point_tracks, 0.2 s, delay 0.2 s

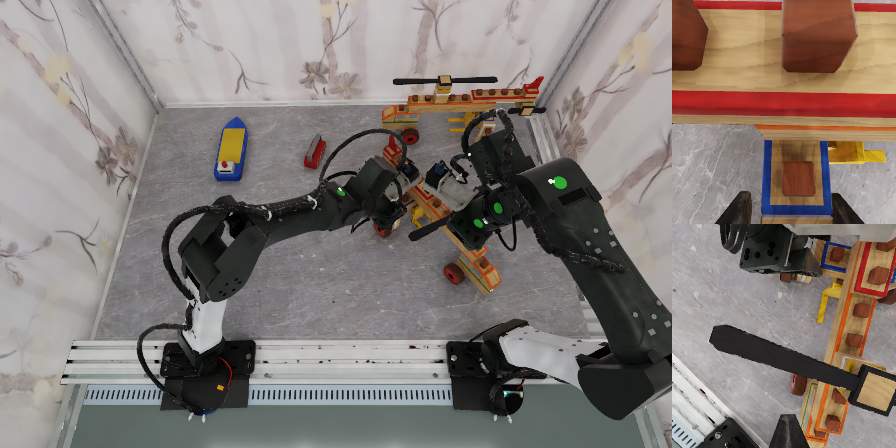R 220 7 716, -22 23 95, 68 -66 32, 0. L 142 -43 906, 59 -1 80, 56 72 -40, 43. Camera 879, -2 -47 -88
0: (493.2, 210.6, 0.602)
1: (450.8, 231.4, 0.713)
2: (457.1, 224.3, 0.719)
10: (369.7, 204.2, 0.810)
11: (404.9, 215.3, 0.894)
12: (388.2, 196.4, 0.919)

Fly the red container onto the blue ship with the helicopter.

0: (493.1, 210.6, 0.602)
1: (450.7, 231.5, 0.713)
2: (457.0, 224.4, 0.719)
10: (374.6, 204.2, 0.819)
11: (409.2, 214.2, 0.903)
12: (392.5, 195.8, 0.928)
